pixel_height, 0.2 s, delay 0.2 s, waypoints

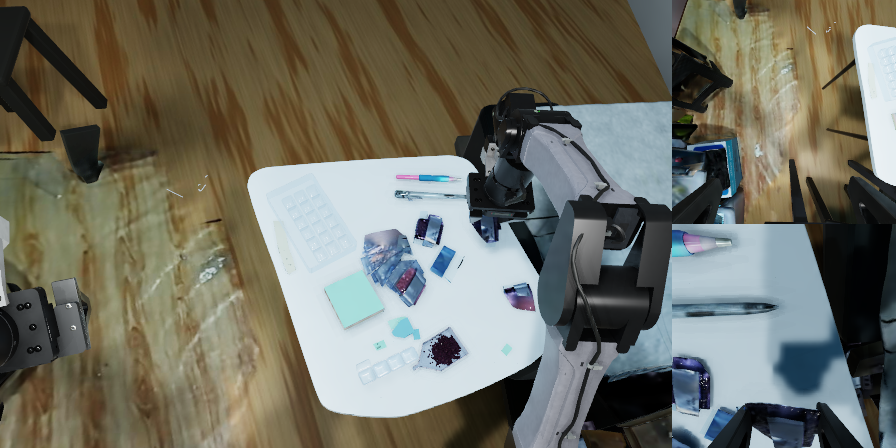R 266 769 403, 0 100 1, 100 0 -6, 45. L -308 492 142, -12 88 47, 97 0 23, 92. Camera 816, 0 89 45, 100 0 0

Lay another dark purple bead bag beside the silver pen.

R481224017499501500497 L035317324500500500500
